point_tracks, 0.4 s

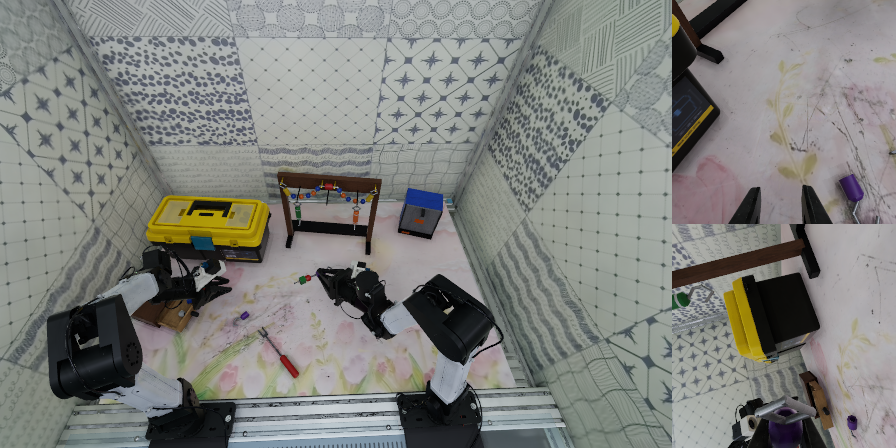R -42 150 861, -76 -36 54, -1 84 55, 16. L -326 182 849, 70 8 71, 44 73 -52, 26. Camera 876, 2 -64 -77
0: (353.9, 294.1, 0.796)
1: (321.9, 269.7, 0.851)
2: (322.1, 278.7, 0.871)
10: (181.3, 289.0, 0.764)
11: (227.3, 292.4, 0.837)
12: (223.5, 279.2, 0.861)

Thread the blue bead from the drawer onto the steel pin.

0: (353.9, 294.1, 0.796)
1: (321.9, 271.6, 0.855)
2: (322.0, 276.8, 0.866)
10: (161.5, 289.0, 0.756)
11: (204.6, 300.9, 0.835)
12: (202.4, 287.8, 0.862)
